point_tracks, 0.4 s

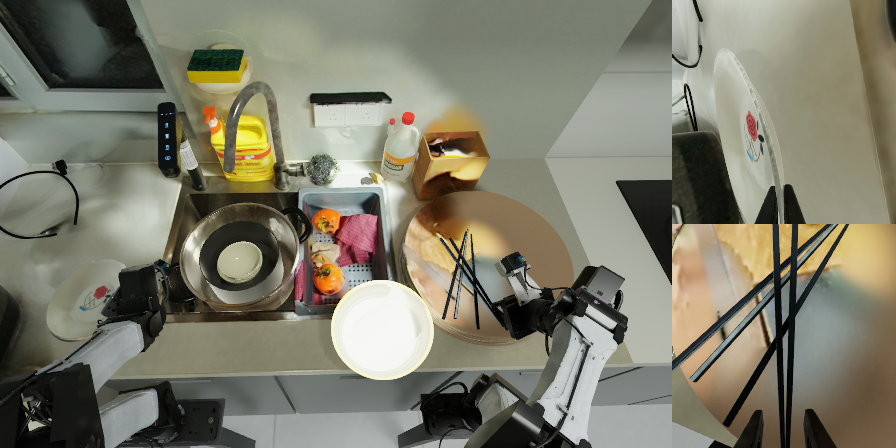R 342 166 782, -22 3 97, 92 -32 22, 28. L -478 182 855, -68 2 73, 61 56 56, 6. Camera 1059, 1 -54 -84
0: (547.2, 316.9, 0.665)
1: (492.8, 309.2, 0.776)
2: (512.2, 300.6, 0.787)
10: (139.5, 312.9, 0.767)
11: (128.5, 307.3, 0.862)
12: (117.9, 302.2, 0.848)

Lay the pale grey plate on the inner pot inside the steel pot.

0: (547.3, 316.8, 0.665)
1: (492.8, 309.1, 0.776)
2: (512.3, 300.5, 0.787)
10: (129.9, 301.4, 0.722)
11: (113.2, 293.7, 0.809)
12: (104.5, 289.6, 0.797)
